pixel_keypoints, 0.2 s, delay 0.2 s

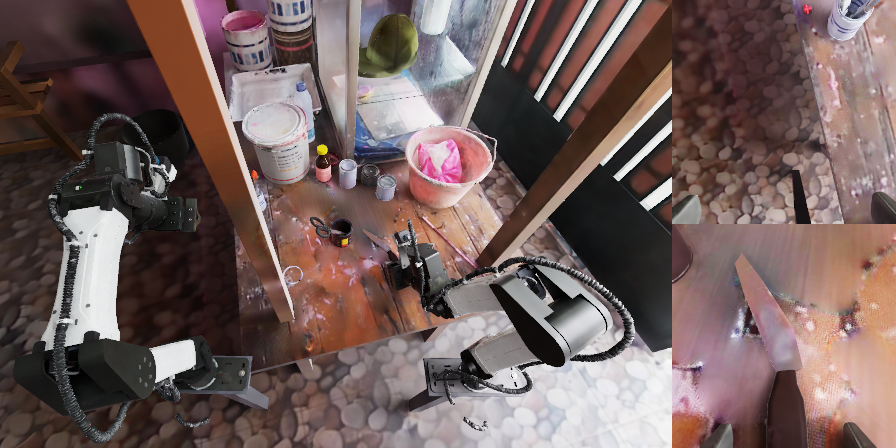R 168 104 906, -28 -23 93, 93 -32 20, 59. L -354 -12 716, -1 10 99, 100 1 1, 93. Camera 826, -1 -56 -83

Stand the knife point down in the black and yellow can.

R582581504548563504571549503 L309480500368492500314491500
